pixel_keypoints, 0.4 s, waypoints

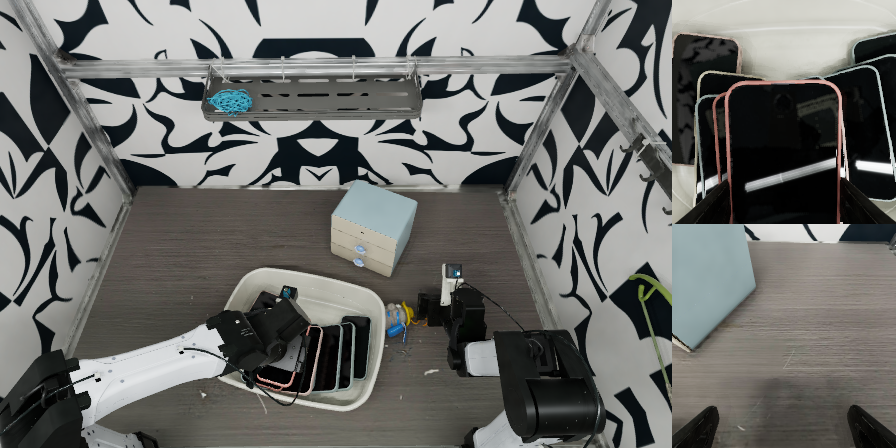R 252 166 965, -2 -34 94, 100 -2 1, 91. L -106 252 833, 13 27 95, 96 20 -19, 74. Camera 910, 0 -62 -78

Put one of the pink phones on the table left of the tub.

R619646500 L361626422402633439377625430
